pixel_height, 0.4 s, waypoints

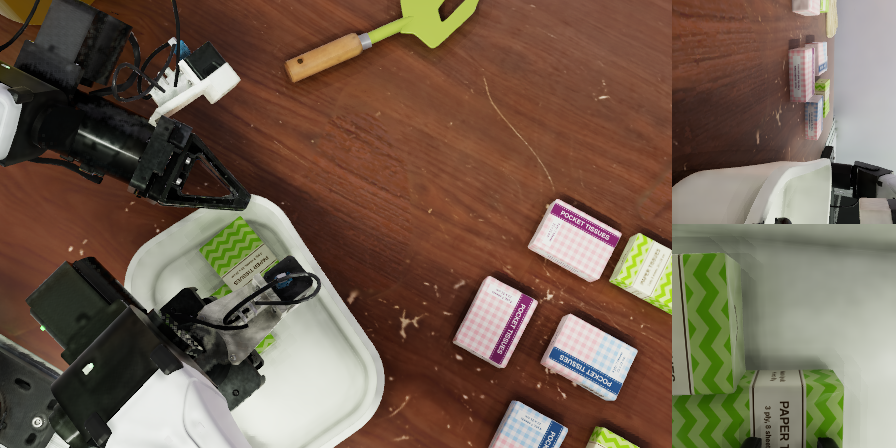R -90 723 41, 22 96 19, 63 1 -78, 22. L -89 685 171, 88 32 -35, 27 -94 -19, 4. Camera 760, 0 98 21, 100 0 0

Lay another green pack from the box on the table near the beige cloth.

R221340087490501507560 L231197065501498506501
